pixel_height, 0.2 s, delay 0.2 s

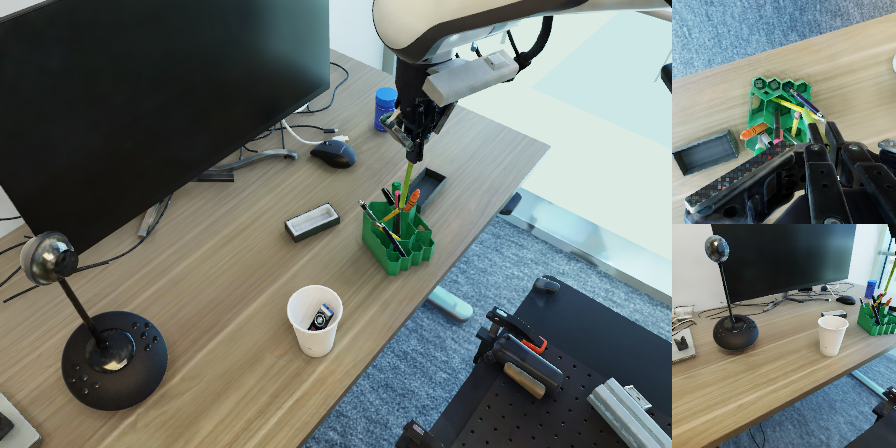R 123 553 632, 2 99 -11, -82 -5 -57, 9. Camera 842, 0 75 66, 100 0 0

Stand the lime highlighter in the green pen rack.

R421137295495507500491
